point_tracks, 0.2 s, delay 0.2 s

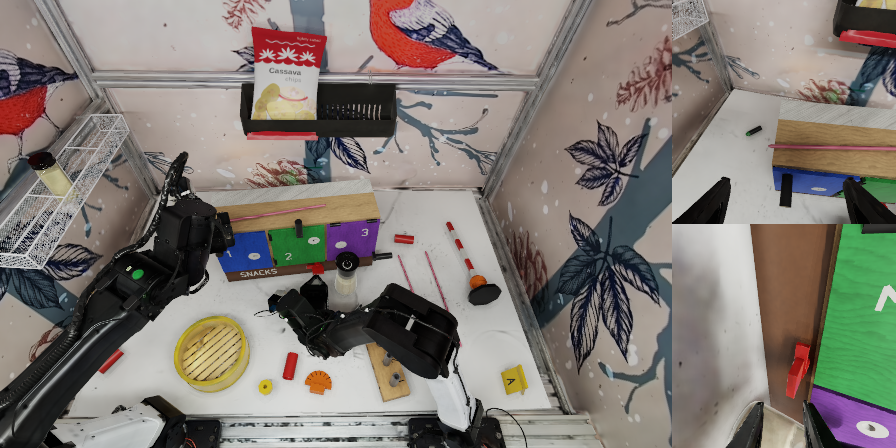R -52 161 934, 2 -47 88, -3 -88 -47, 27. L -271 -6 700, -21 -41 89, 97 -19 15, 77. Camera 883, 2 -63 -77
0: (313.1, 315.0, 0.828)
1: (317.3, 290.5, 0.945)
2: (316.4, 276.7, 0.923)
10: (192.5, 249.1, 0.593)
11: (226.2, 216.7, 0.707)
12: (176.8, 225.7, 0.693)

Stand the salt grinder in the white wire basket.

0: (327.9, 317.5, 0.754)
1: (330.2, 294.5, 0.874)
2: (331.6, 279.0, 0.856)
10: (192.6, 249.0, 0.593)
11: (226.5, 216.6, 0.707)
12: (176.6, 225.6, 0.693)
